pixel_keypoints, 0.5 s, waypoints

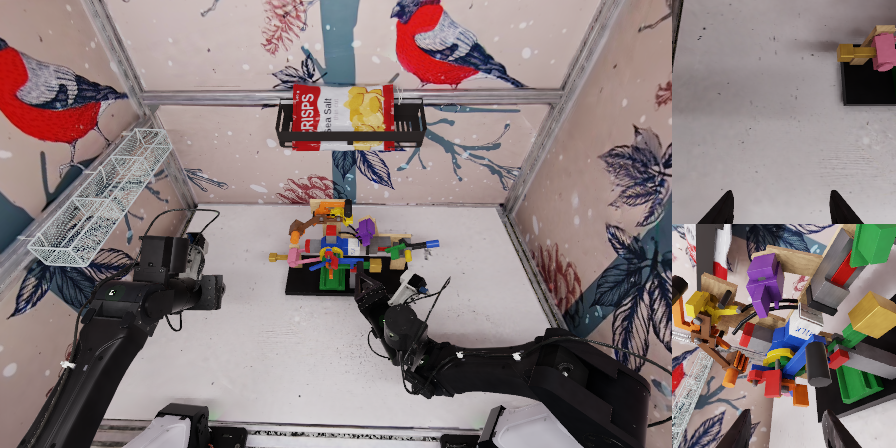R 64 133 736, -34 -60 72, 40 61 69, 44. L -277 141 689, 3 13 99, 100 0 -3, 59. Camera 802, -2 -70 -72

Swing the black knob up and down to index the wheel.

R549648523523576532536598529 L344604496392597497353597497
